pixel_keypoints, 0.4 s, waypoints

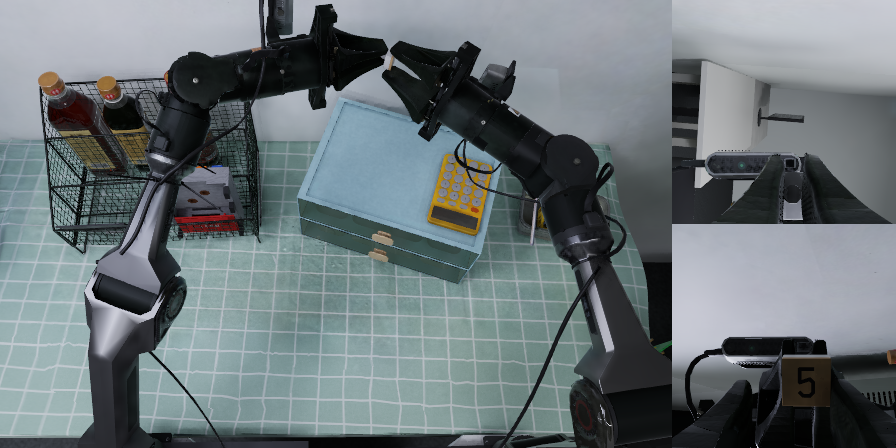R 76 -193 608, -79 -59 18, -15 47 87, 32. L 48 -211 621, 94 -24 24, 10 -49 -87, 6. Camera 937, 1 -43 -90

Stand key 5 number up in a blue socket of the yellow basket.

R644339509569232508556284514 L444268500539235502537255495
